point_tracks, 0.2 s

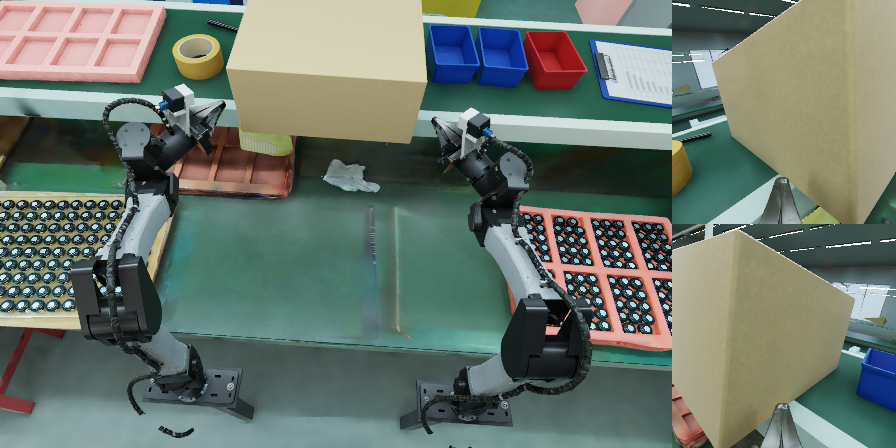R 203 -204 782, -59 -78 20, 81 -57 16, 0. L -239 -243 799, 69 -69 22, 73 66 -21, 0. Camera 977, 3 -51 -86
0: (476.0, 167.8, 0.758)
1: (432.9, 125.5, 0.780)
2: (440.5, 120.3, 0.784)
10: (174.8, 143.8, 0.773)
11: (223.4, 109.0, 0.797)
12: (216.9, 103.2, 0.801)

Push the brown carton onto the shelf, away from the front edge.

0: (459.3, 193.7, 0.724)
1: (420.0, 145.3, 0.751)
2: (428.7, 140.8, 0.754)
10: (181.4, 173.7, 0.732)
11: (227.3, 131.9, 0.763)
12: (219.5, 126.6, 0.766)
